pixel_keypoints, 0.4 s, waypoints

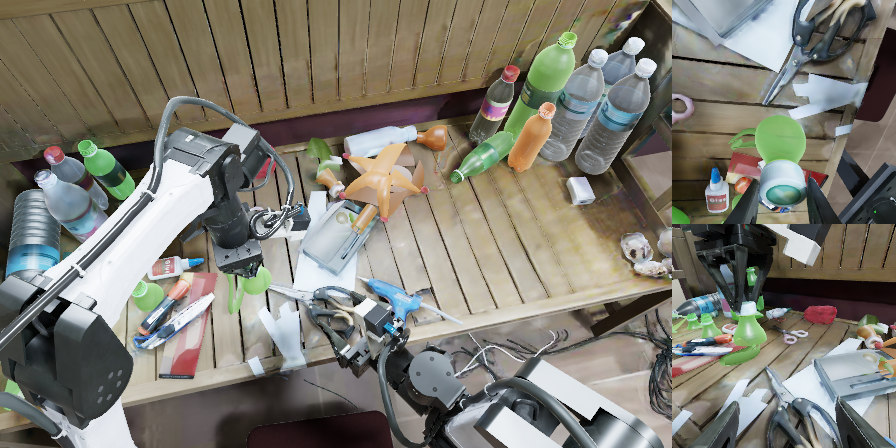R 8 142 721, -69 -60 41, 72 -59 37, 66. L -143 64 721, 9 59 80, 32 75 -58, 32. Camera 797, 0 -49 -87

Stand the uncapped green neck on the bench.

R530680529458628520493579515 L432485504452572502451538498
